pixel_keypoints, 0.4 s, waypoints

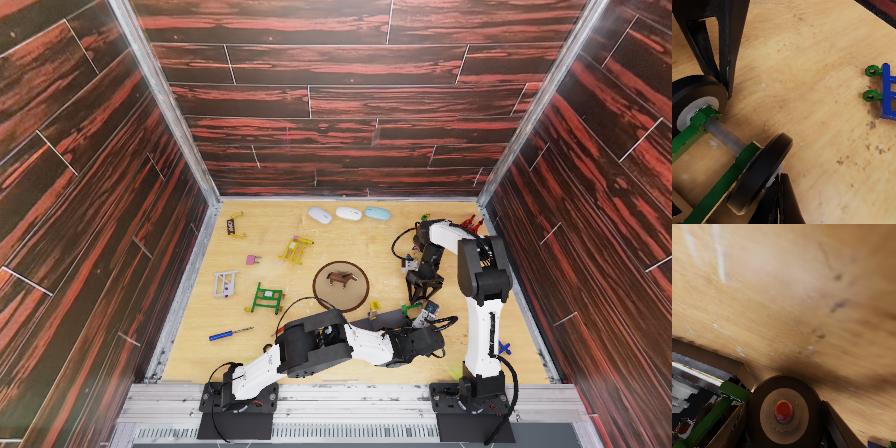R 270 240 927, -18 94 30, 91 5 41, 53. L 279 318 875, 58 -5 81, 75 40 -52, 0. Camera 911, 0 -62 -78

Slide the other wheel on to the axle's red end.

R592560500571611496593609504
